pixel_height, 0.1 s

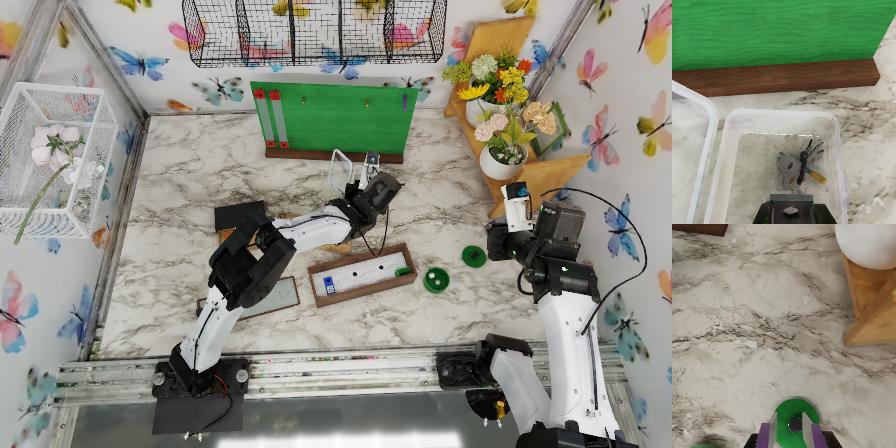R 332 726 360, -8 71 70, 99 0 11, 31. L 80 835 536, 13 57 81, 99 0 -16, 20. Camera 901, 0 89 45, 100 0 0

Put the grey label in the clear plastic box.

R496229175500500500498 L368188057499501500495
